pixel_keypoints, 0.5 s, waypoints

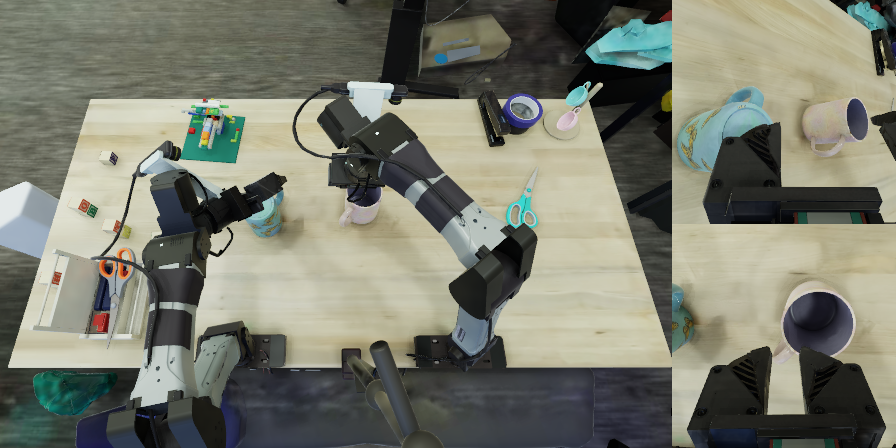R 34 -87 776, -8 8 99, 100 0 8, 26. L -156 -79 734, 49 -48 73, 75 -20 -63, 93. Camera 863, 0 -36 -93

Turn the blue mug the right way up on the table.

R520416498499431497522433500 L398529536440494608391492516
